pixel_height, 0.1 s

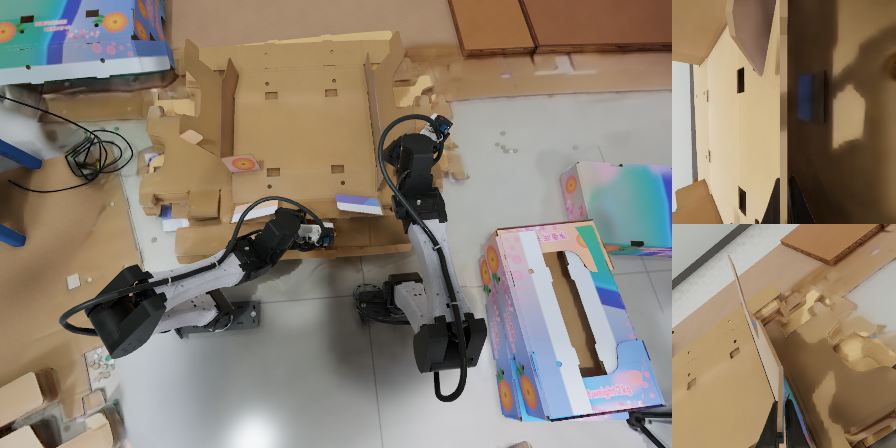R 185 740 500, 10 41 90, 84 45 -30, 3. L -58 901 381, 37 54 76, 3 81 -59, 3. Camera 1017, 3 93 36, 100 -3 0

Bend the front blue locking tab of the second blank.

R404137280489518504497 L304212118501501499497
